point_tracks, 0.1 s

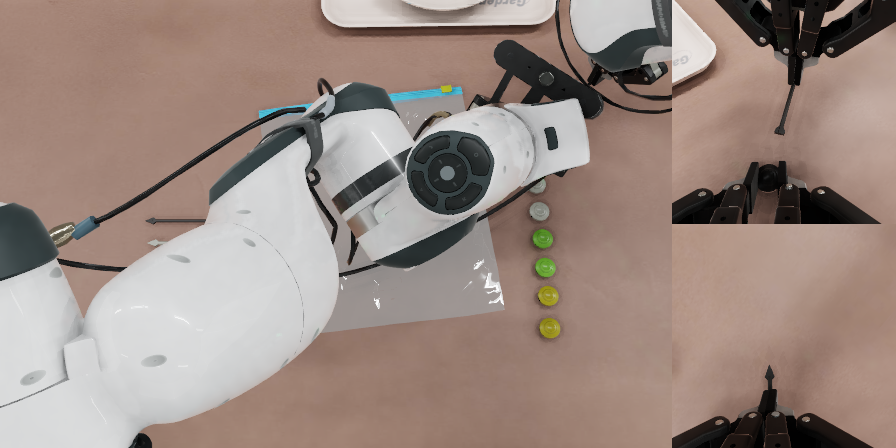R 317 -180 932, 2 35 94, 60 74 -29, 2. L 240 -116 938, 43 -22 88, 78 58 -24, 20. Camera 865, -2 -35 -94
0: (632.1, 14.8, 0.819)
1: (592.4, 68.3, 0.935)
2: (605.2, 80.8, 0.929)
10: (510.5, 140.5, 0.833)
11: (547.2, 137.4, 0.934)
12: (519.6, 119.3, 0.943)

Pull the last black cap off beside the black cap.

0: (631.8, 14.2, 0.820)
1: (592.6, 68.3, 0.935)
2: (604.3, 79.7, 0.929)
10: (510.6, 140.6, 0.833)
11: (541.8, 133.9, 0.935)
12: (525.0, 122.9, 0.941)
